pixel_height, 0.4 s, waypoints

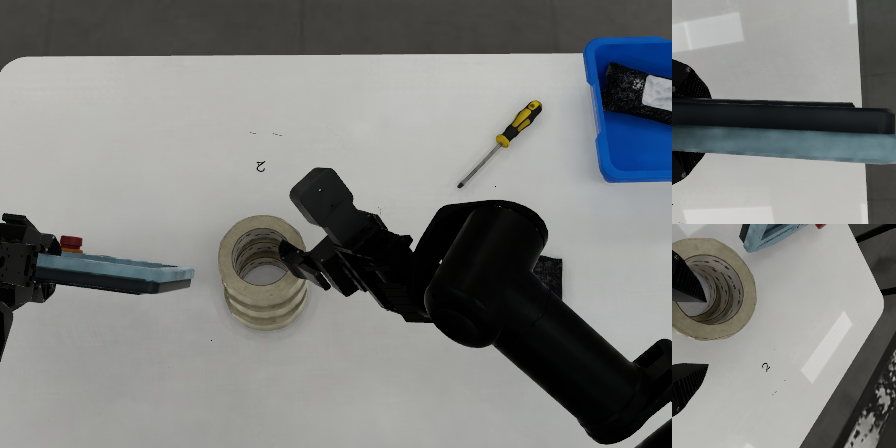R -38 982 336, -47 76 45, 69 0 73, 51. L -343 950 281, 3 97 24, 13 -24 96, 27. Camera 1154, 0 94 33, 100 0 0

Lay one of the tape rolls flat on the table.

R295231171499498499499 L041271203492499501473
